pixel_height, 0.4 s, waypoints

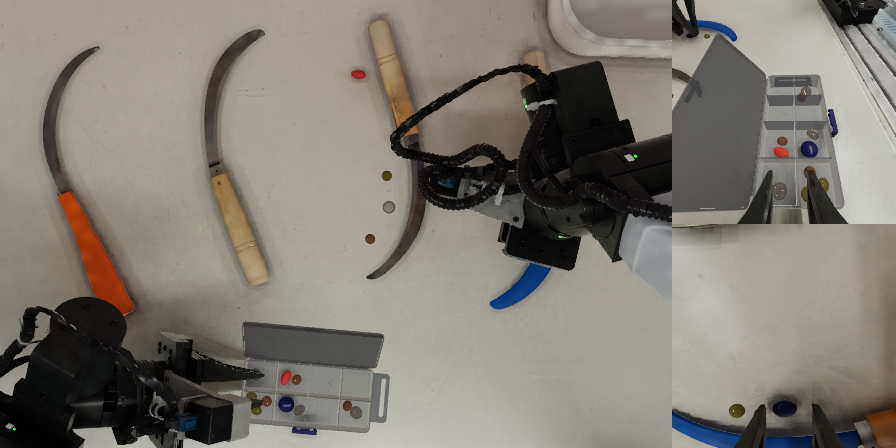R 219 658 52, 0 100 -1, 26 1 97, 30. L -64 643 -121, 88 47 -6, -8 3 -100, 24. Camera 676, 3 100 7, 100 -4 0

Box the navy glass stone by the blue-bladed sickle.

R519220015499500500501 L248389031499499501501
